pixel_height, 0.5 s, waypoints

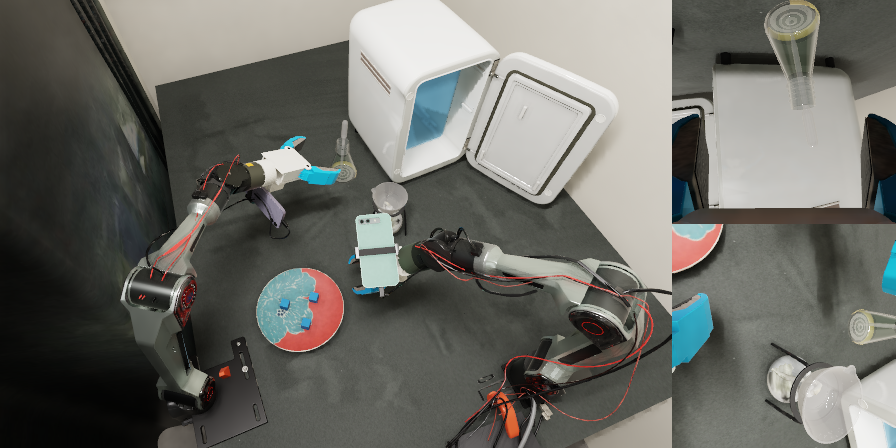R 40 890 424, -42 86 27, -13 -36 92, 53. L -57 775 697, 59 50 64, -68 -12 72, 119. Camera 962, -1 84 54, 100 2 0

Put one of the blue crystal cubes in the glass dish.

R334292075458527514499 L319160183499500500501
